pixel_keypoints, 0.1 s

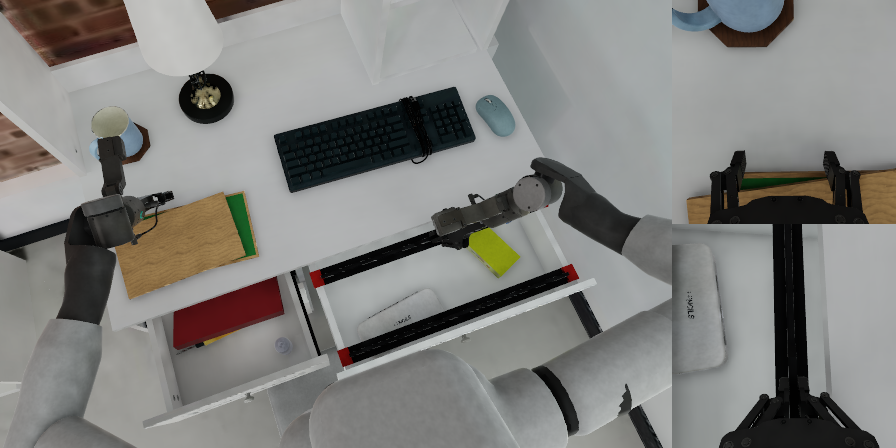R 215 28 1068, -56 32 76, -33 -93 15, 8. L -401 -52 1058, -12 -18 98, 97 -23 7, 72. Camera 1028, 0 -31 -95

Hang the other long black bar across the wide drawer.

R642494508601528508597515507 L298476500337456500292472500
